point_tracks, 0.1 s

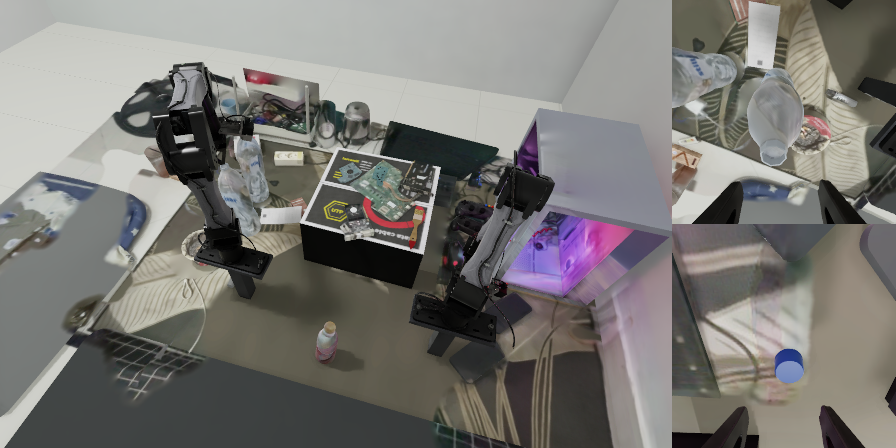R 377 222 1110, 0 65 76, -23 74 -63, 51. L -332 -203 1048, 7 60 80, 16 79 -60, 54. Camera 1083, 0 -62 -78
0: (469.4, 274.9, 1.019)
1: (458.6, 286.2, 1.133)
2: (458.4, 306.3, 1.088)
10: (206.7, 120.0, 0.952)
11: (221.2, 162.8, 1.026)
12: (222.0, 145.7, 1.070)

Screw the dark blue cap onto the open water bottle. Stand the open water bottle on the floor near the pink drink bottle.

0: (470.0, 274.7, 1.022)
1: (459.0, 285.2, 1.137)
2: (457.8, 305.5, 1.092)
10: (205.8, 118.2, 0.952)
11: (219.7, 160.6, 1.029)
12: (220.3, 142.9, 1.071)
